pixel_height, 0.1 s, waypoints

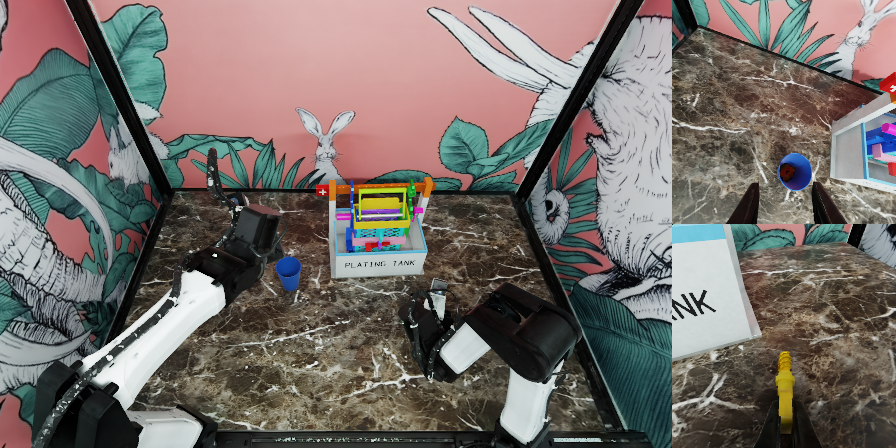R 252 858 466, 29 41 87, 95 0 -31, 7. L -153 642 493, -8 62 78, 94 -21 26, 35. Camera 887, 1 76 64, 100 -1 0

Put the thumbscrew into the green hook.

R431300040501499500493 L259241244500500501501
